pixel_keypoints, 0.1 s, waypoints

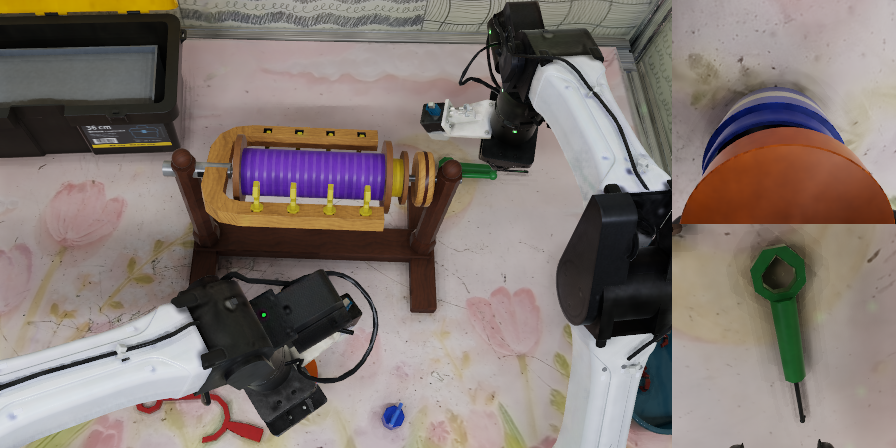R 231 -100 899, 7 31 95, 21 -93 29, 30. L -65 179 754, 10 36 93, 56 75 -36, 78. Camera 843, 4 -43 -90

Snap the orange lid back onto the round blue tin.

R659328530651419520650369526 L425696499460747512435688490
